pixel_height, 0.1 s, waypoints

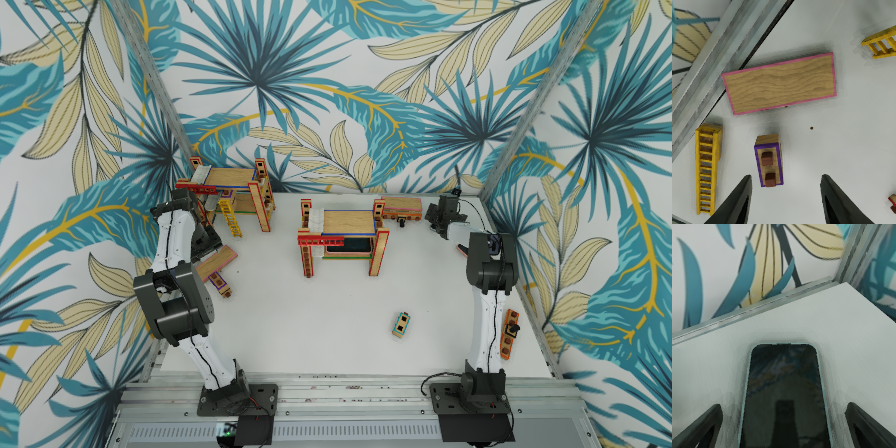R 447 860 740, 38 56 74, 89 -1 -45, 93. L -377 749 474, -8 99 15, 77 -3 64, 50. Camera 896, 1 78 62, 100 -2 0

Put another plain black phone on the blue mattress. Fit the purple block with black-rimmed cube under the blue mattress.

R446214037499500500501 L210267108489498492501
